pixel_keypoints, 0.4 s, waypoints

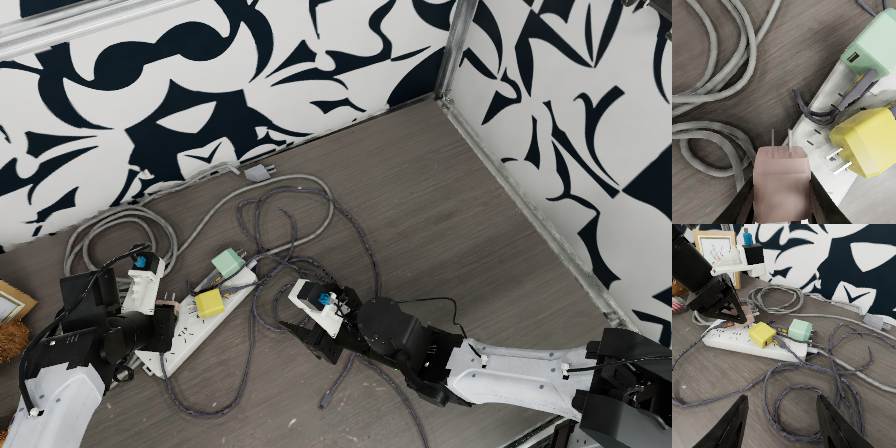R -62 133 676, -84 -21 50, 44 -79 42, 56. L -294 157 732, 6 1 100, 100 7 -6, 38. Camera 776, -1 -47 -88

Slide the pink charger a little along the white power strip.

R527664500448660498473593501 L292668511335643511324641508
